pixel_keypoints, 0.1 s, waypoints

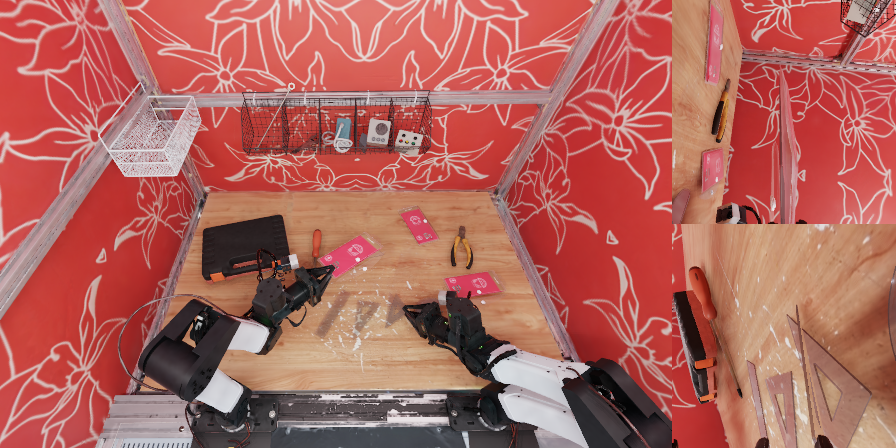R 201 243 868, -59 -16 79, 35 83 43, 22. L -17 123 830, 75 -49 43, -5 -70 -72, 8. Camera 875, -1 -64 -77

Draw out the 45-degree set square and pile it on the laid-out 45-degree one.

R610659500570622498574641502 L457610500493567504494573497
